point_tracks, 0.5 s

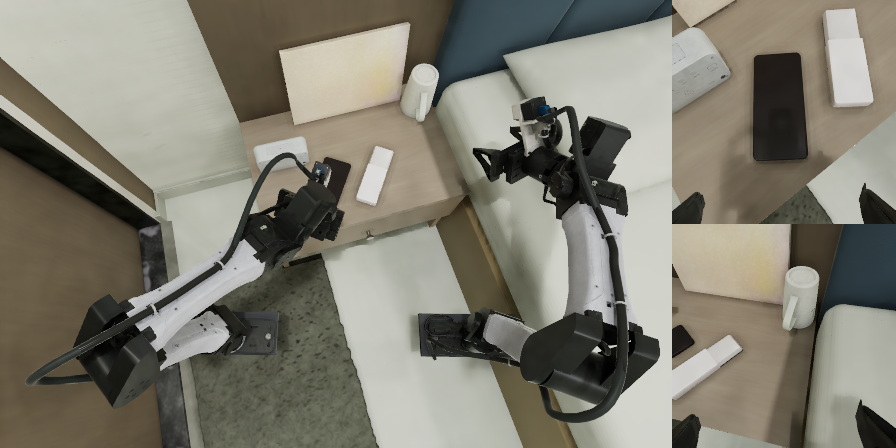R 322 -164 734, -43 -54 73, 87 -46 17, 91. L -45 -40 800, 20 -34 92, 93 36 -7, 92. Camera 881, 0 -33 -95
0: (547.8, 167.8, 0.647)
1: (474.6, 154.0, 0.725)
2: (518.7, 130.8, 0.744)
10: (299.3, 224.5, 0.690)
11: (339.2, 214.5, 0.796)
12: (291.7, 196.5, 0.804)

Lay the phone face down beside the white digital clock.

0: (547.8, 167.8, 0.647)
1: (474.5, 154.0, 0.724)
2: (518.8, 130.7, 0.744)
10: (298.8, 220.8, 0.674)
11: (341.0, 207.6, 0.777)
12: (291.7, 191.2, 0.787)
